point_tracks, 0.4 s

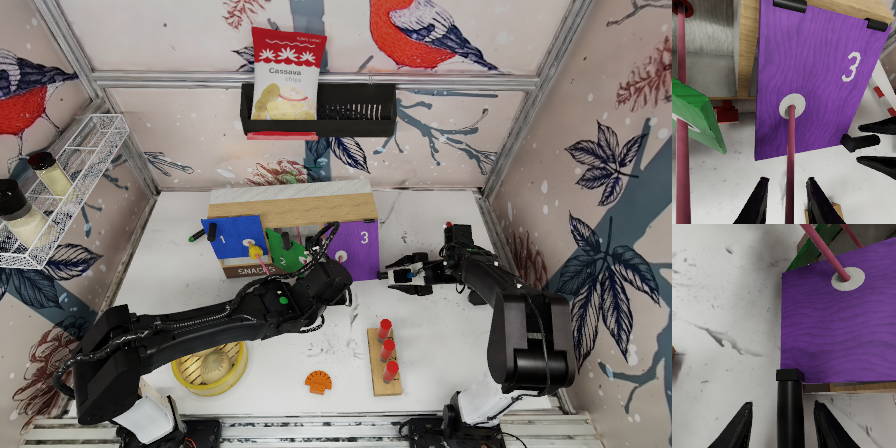R 142 133 877, -80 17 57, -9 -98 16, 42. L -9 124 802, 26 -17 95, 95 -12 -28, 25. Camera 883, 2 -63 -77
0: (438.5, 272.5, 0.809)
1: (393.8, 289.1, 0.872)
2: (390.9, 264.4, 0.882)
10: (315.7, 297.3, 0.688)
11: (341.5, 277.1, 0.796)
12: (322.9, 278.6, 0.809)

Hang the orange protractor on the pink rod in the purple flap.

0: (450.2, 266.7, 0.755)
1: (403.5, 286.2, 0.823)
2: (400.0, 260.0, 0.835)
10: (319.2, 276.0, 0.642)
11: (343.0, 257.7, 0.752)
12: (322.4, 259.8, 0.763)
